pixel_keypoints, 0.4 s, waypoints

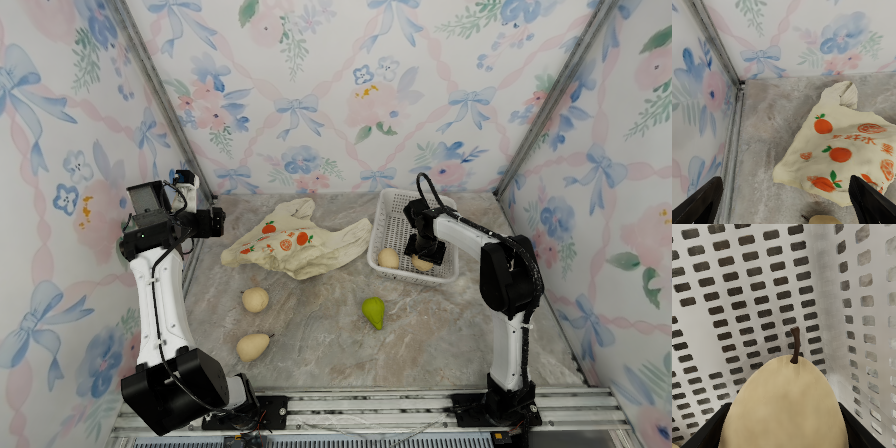R 286 111 978, 18 49 85, 90 27 -34, 68. L -329 -21 742, 1 -24 97, 100 3 0, 91. Camera 865, -1 -64 -77

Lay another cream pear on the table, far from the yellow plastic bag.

R590527500576546497597556503 L343505500391488500346486500
